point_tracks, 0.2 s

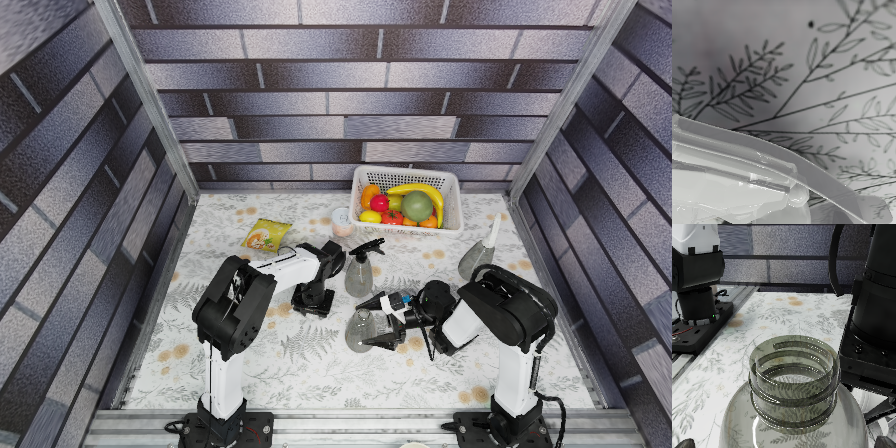R 70 242 812, -99 14 -4, -14 -76 64, 84. L -62 246 919, -4 69 73, 97 20 -13, 46. Camera 884, 0 -63 -77
0: (413.2, 316.3, 0.817)
1: (369.0, 345.0, 0.779)
2: (360.8, 304.4, 0.845)
10: (313.1, 289.7, 0.832)
11: (325.0, 316.3, 0.915)
12: (302.0, 310.7, 0.923)

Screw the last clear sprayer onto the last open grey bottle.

0: (413.7, 315.6, 0.818)
1: (367.8, 335.8, 0.793)
2: (362.8, 311.0, 0.834)
10: (313.0, 289.8, 0.832)
11: (317.2, 314.4, 0.918)
12: (309.5, 312.6, 0.920)
